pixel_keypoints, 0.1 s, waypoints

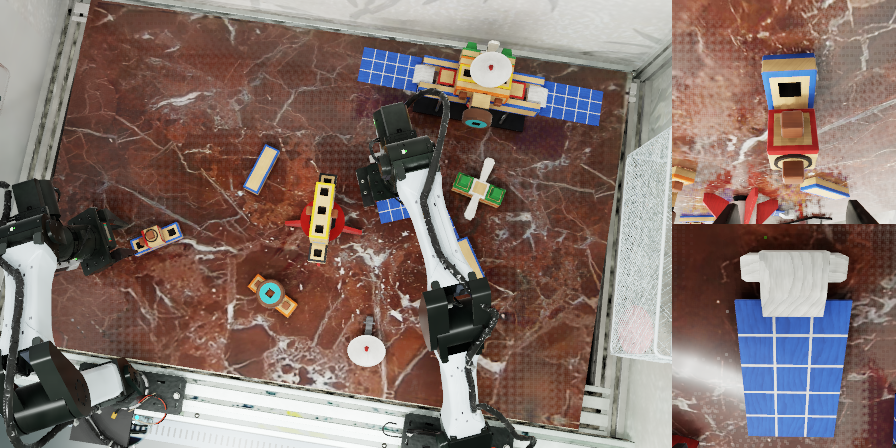R 107 -70 1320, -2 12 99, 98 -22 5, 90. L -375 28 1281, 47 -2 88, -36 -92 17, 47. Camera 1361, 0 -17 -98

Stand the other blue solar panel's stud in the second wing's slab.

R565426502528455501588436501 L239529500285496500299551500
